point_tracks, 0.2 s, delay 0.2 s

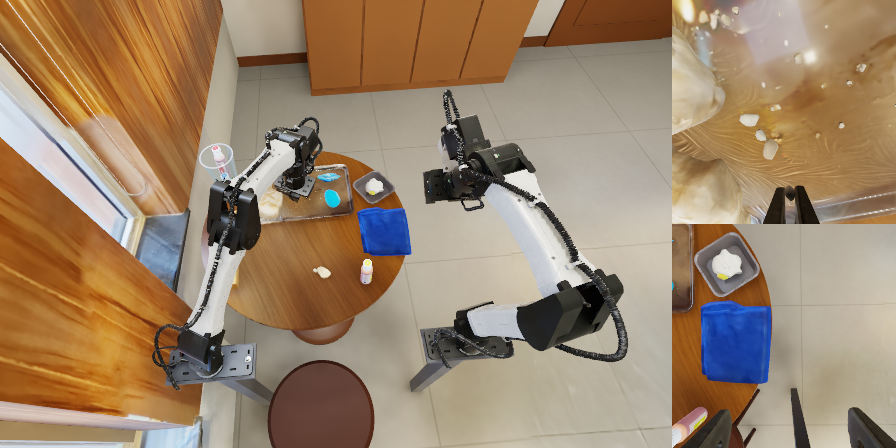R 244 -76 810, -2 7 100, 100 -7 2, 69. L -121 -78 1062, -7 46 88, 93 34 -11, 6. Camera 900, -3 -53 -85
0: (462.1, 180.6, 0.690)
1: (423.3, 192.2, 0.809)
2: (461.9, 189.4, 0.810)
10: (294.5, 174.6, 0.956)
11: (299.8, 199.6, 1.060)
12: (291.7, 196.6, 1.063)

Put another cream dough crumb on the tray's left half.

0: (462.1, 180.6, 0.690)
1: (423.3, 192.2, 0.808)
2: (462.0, 189.4, 0.810)
10: (293.4, 175.0, 0.966)
11: (297.5, 199.1, 1.071)
12: (290.4, 196.6, 1.073)
